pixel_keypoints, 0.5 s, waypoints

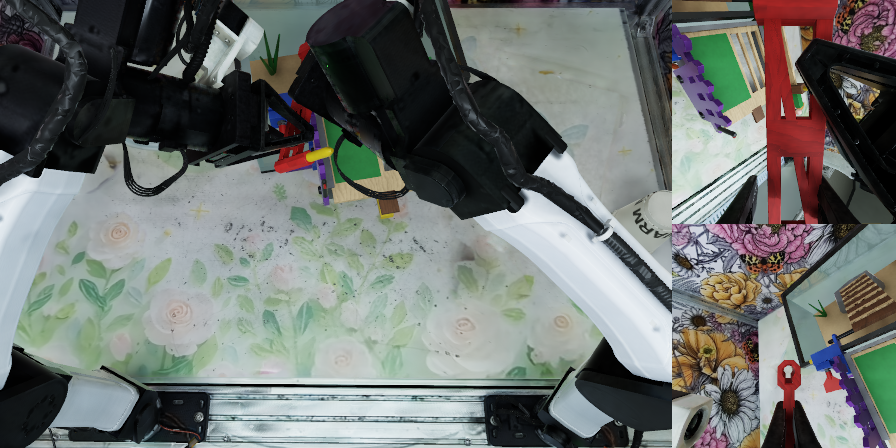R -18 -161 551, -40 -50 77, 74 32 59, 6. L -48 -88 542, 77 8 63, 64 -11 -76, 41. Camera 844, -2 -34 -94

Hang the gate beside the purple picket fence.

R534325507475263510490277503 L324326476457354482426374477
